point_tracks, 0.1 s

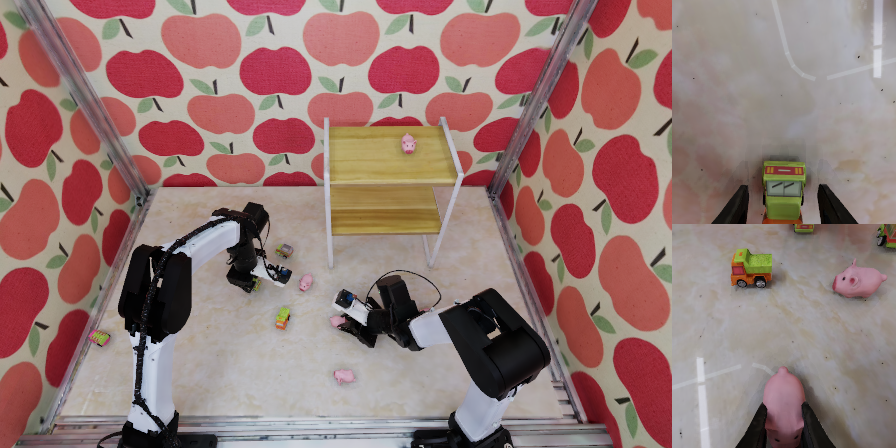R 20 247 919, -75 19 63, 32 -72 61, 23. L -226 154 987, -2 64 77, -26 74 -62, 50. Camera 890, 0 -63 -78
0: (383.8, 321.4, 0.843)
1: (341.1, 330.4, 0.905)
2: (346.5, 315.1, 0.932)
10: (244.1, 255.9, 0.894)
11: (246.6, 292.5, 0.965)
12: (257.1, 270.6, 1.008)

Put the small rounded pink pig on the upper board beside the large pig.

0: (384.0, 319.1, 0.836)
1: (342.2, 326.7, 0.903)
2: (347.6, 312.9, 0.927)
10: (243.2, 252.3, 0.883)
11: (246.3, 289.7, 0.954)
12: (256.8, 267.6, 0.997)
